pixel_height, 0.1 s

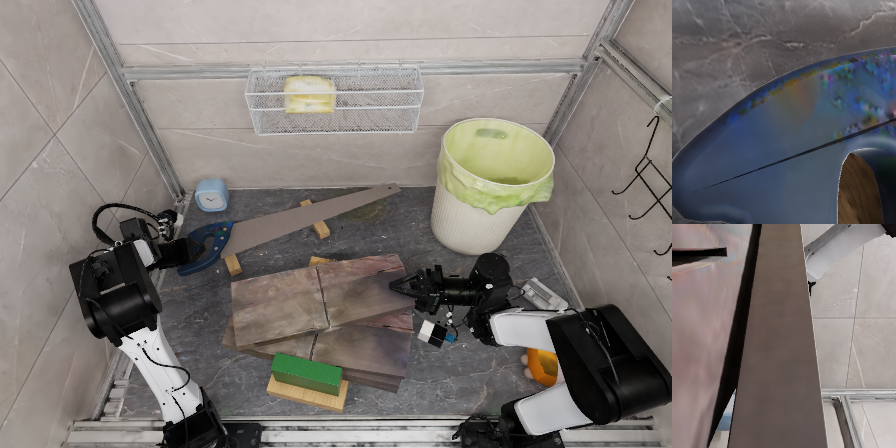R 110 665 380, -100 -1 5, 1 -100 1, 19. L -404 821 599, 35 69 64, 91 -41 -6, 27. Camera 876, -1 77 64, 100 2 0

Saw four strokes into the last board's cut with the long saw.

R396291205499498499481 L199256032496496501473
